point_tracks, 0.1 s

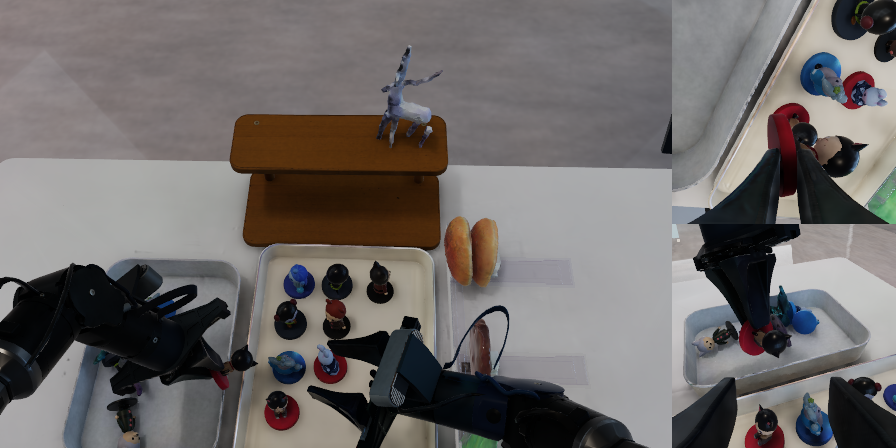R -5 159 726, -88 -10 47, 36 -77 52, 47. L -149 163 776, 45 43 78, 79 -60 -13, 9. Camera 866, -4 -53 -85
0: (435.7, 394.1, 0.670)
1: (319.7, 398.4, 0.709)
2: (342.4, 343.4, 0.744)
10: (137.3, 332.7, 0.683)
11: (217.7, 356.5, 0.774)
12: (198.5, 370.9, 0.778)

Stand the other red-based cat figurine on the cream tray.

0: (419.0, 386.0, 0.683)
1: (302.7, 402.1, 0.707)
2: (320.0, 345.3, 0.747)
10: (135.2, 340.7, 0.671)
11: (217.4, 363.0, 0.762)
12: (203.8, 370.2, 0.768)
